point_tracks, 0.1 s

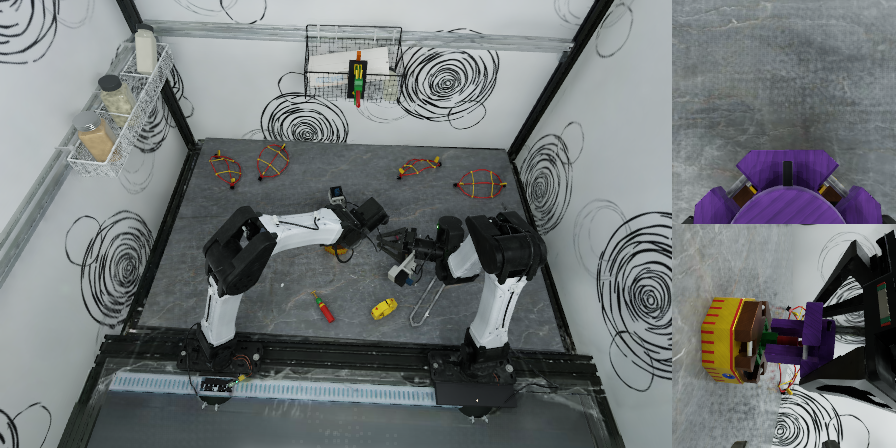R 125 50 979, -94 -15 30, -16 -59 -79, 35. L 4 7 993, -16 -11 98, 97 -18 14, 77. Camera 930, 1 -55 -84
0: (426.2, 249.7, 0.944)
1: (382.1, 247.5, 1.001)
2: (381.0, 236.6, 0.958)
10: (345.4, 232.7, 0.875)
11: (354.1, 223.6, 1.000)
12: (320.2, 229.9, 0.986)

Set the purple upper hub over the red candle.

0: (426.2, 249.7, 0.944)
1: (382.1, 247.6, 1.001)
2: (381.0, 236.6, 0.958)
10: (345.4, 232.6, 0.878)
11: (347.1, 224.8, 0.999)
12: (327.7, 228.4, 0.991)
